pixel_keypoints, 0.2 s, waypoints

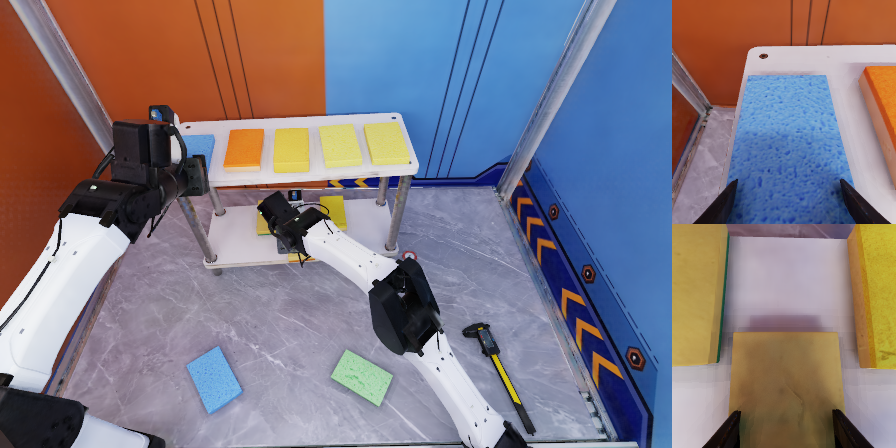R -90 39 916, -3 6 100, 100 -9 4, 55. L -284 -106 676, -9 -34 94, 100 -6 8, 62. Camera 810, 0 -65 -76

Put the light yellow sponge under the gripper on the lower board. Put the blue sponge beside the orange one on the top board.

R463516500459517501473515500 L331436510365411503344413510
